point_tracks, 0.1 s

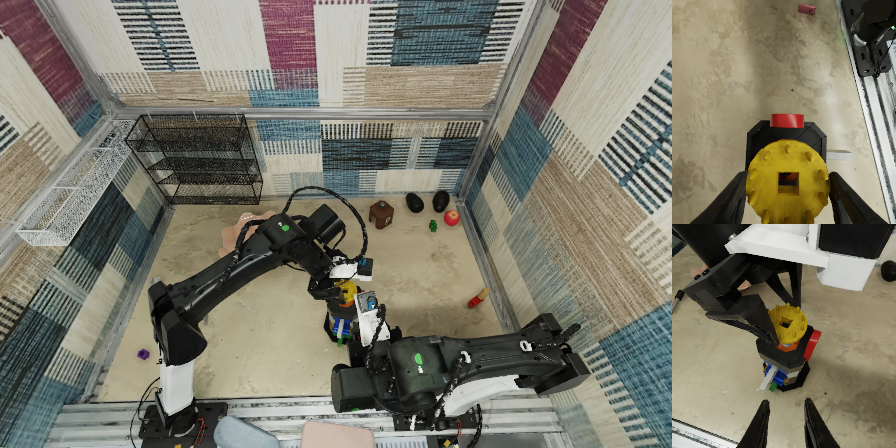R 54 211 649, -24 -24 94, 96 -21 19, 25. L 17 155 748, 51 61 60, -18 77 -62, 57. Camera 893, -1 -64 -77
0: (383.9, 363.8, 0.536)
1: (351.6, 328.4, 0.644)
2: (372.1, 322.6, 0.653)
10: (315.4, 262.0, 0.675)
11: (340.3, 303.6, 0.724)
12: (345.8, 274.8, 0.772)

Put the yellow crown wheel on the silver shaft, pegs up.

0: (383.9, 364.0, 0.536)
1: (351.5, 328.6, 0.644)
2: (372.3, 322.7, 0.653)
10: (315.5, 262.8, 0.679)
11: (340.6, 301.9, 0.732)
12: (345.1, 277.3, 0.773)
